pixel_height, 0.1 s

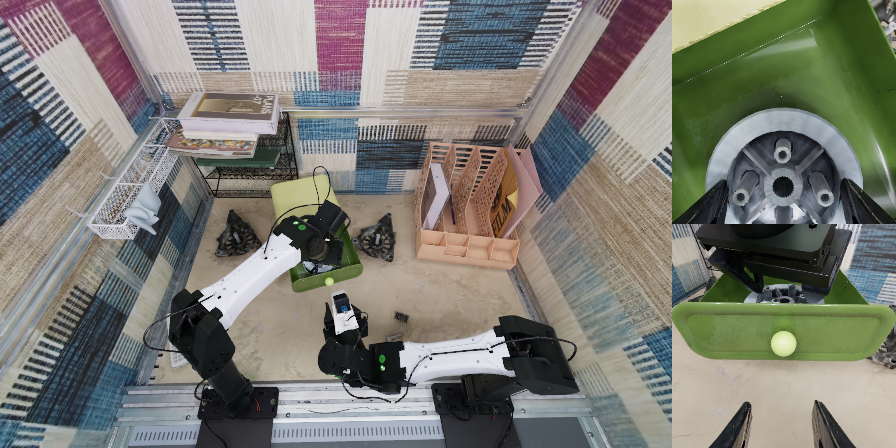R 0 695 285, -27 27 92, 96 -1 29, 43. L -43 683 431, 5 90 44, 99 1 -14, 77. Camera 884, 0 79 62, 100 0 0

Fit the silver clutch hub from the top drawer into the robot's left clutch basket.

R336305189500500500501 L321253201502500498499
